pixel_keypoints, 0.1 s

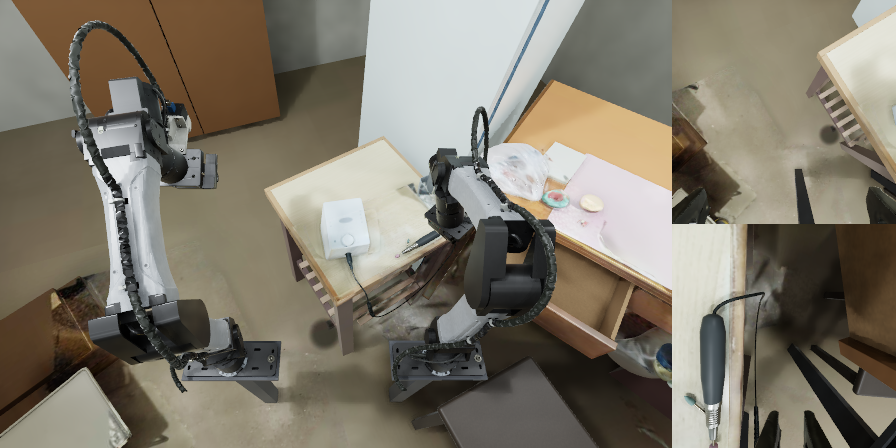R 278 33 854, 27 54 80, 60 55 -58, 16. L -283 -90 682, -4 7 100, 100 0 4, 93. Camera 835, 1 -54 -84

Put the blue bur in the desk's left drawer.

R593476532588507532604518532 L328409500387431500325430500
